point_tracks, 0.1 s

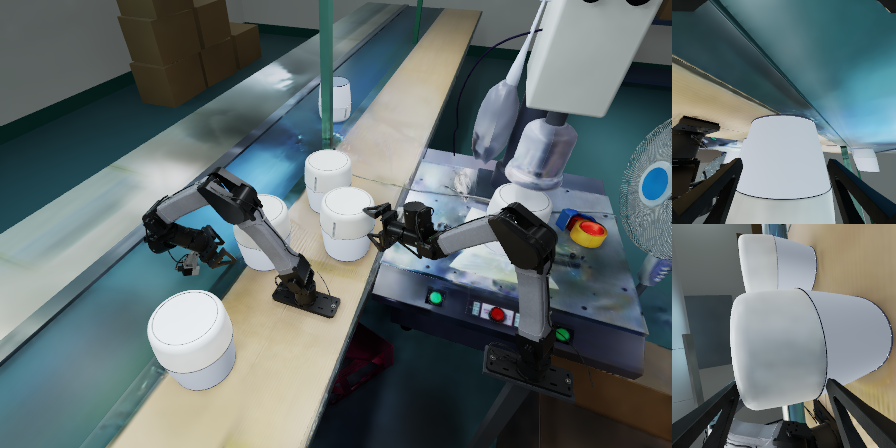R 104 -3 1153, -70 -24 67, 19 85 50, 92. L -345 86 1165, 54 33 77, -55 -55 62, 92. Camera 910, 0 -76 -65
0: (401.3, 232.9, 1.073)
1: (366.8, 207.3, 1.126)
2: (372.1, 238.0, 1.181)
10: (193.5, 240.3, 1.072)
11: (219.2, 241.1, 1.200)
12: (232.5, 262.5, 1.130)

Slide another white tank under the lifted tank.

0: (400.9, 232.6, 1.072)
1: (366.5, 208.1, 1.127)
2: (371.7, 237.1, 1.180)
10: (194.0, 239.9, 1.071)
11: (220.2, 240.7, 1.198)
12: (233.5, 261.9, 1.127)
